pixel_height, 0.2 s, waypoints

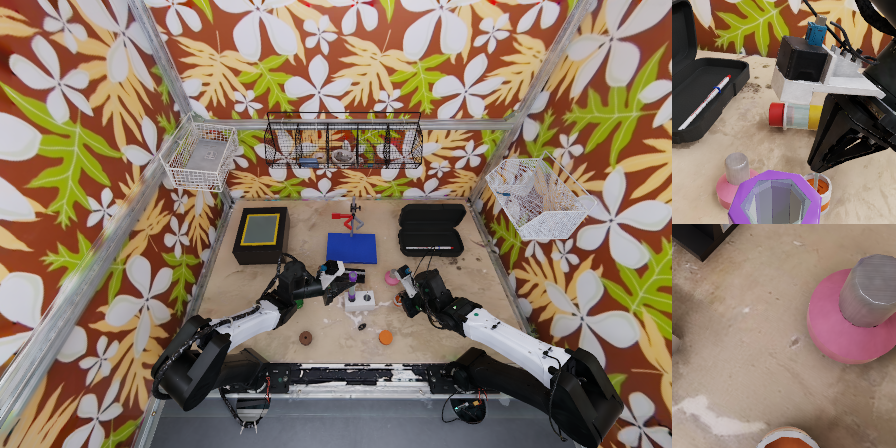R 214 825 361, -34 76 55, 84 0 54, 4. L 38 711 356, 96 16 24, 25 1 -97, 19. Camera 896, -1 78 63, 100 1 0

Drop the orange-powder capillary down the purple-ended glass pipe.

R402295071500500500498 L350283175501501501487
